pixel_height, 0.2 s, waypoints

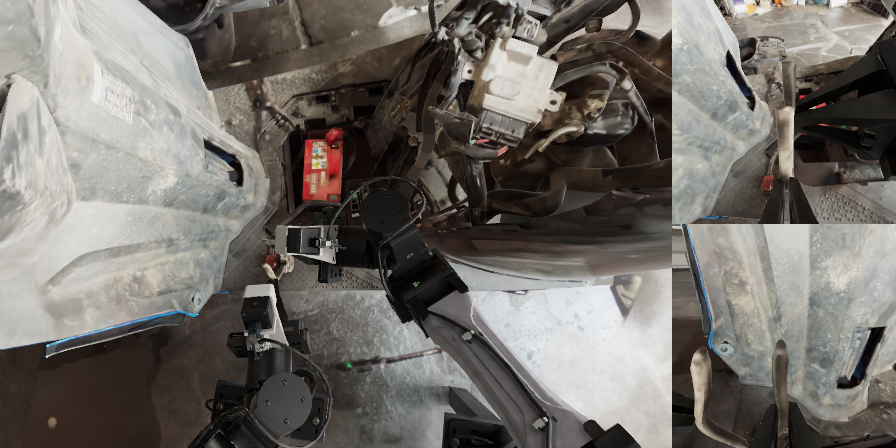R -115 581 70, -97 24 9, 7 -9 99, 9. L -125 581 4, -7 41 91, 100 5 6, 5. Camera 785, -6 98 16, 100 6 0

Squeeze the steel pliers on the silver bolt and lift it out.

R274259195497492501491 L273290198504497498501
